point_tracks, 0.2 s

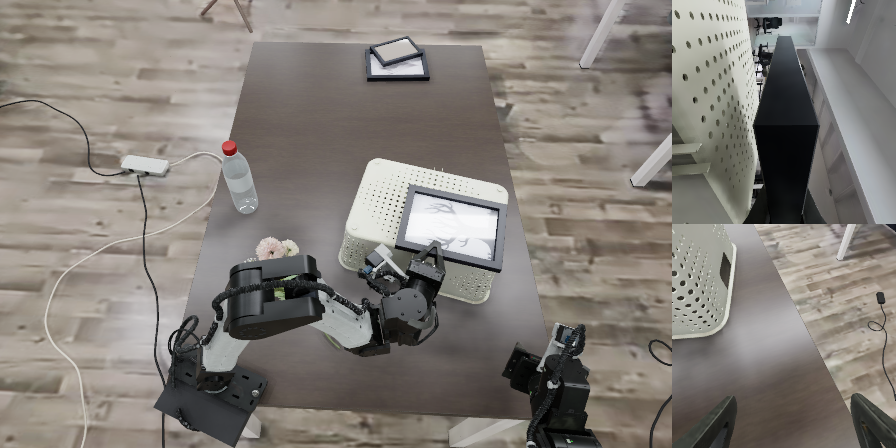R 394 254 830, 32 -31 90, 93 31 -22, 80. L 193 49 844, 41 -79 46, -1 -51 -86, 15. Camera 929, -1 -55 -84
0: (547.9, 397.1, 0.723)
1: (513.8, 346.0, 0.842)
2: (567.1, 365.5, 0.819)
10: (414.8, 302.1, 0.788)
11: (436.1, 244.5, 0.829)
12: (432.8, 252.9, 0.859)

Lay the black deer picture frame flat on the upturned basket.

0: (547.9, 397.2, 0.723)
1: (513.8, 346.1, 0.842)
2: (567.0, 365.6, 0.820)
10: (413.7, 306.2, 0.802)
11: (435.0, 252.7, 0.852)
12: (433.2, 257.5, 0.869)
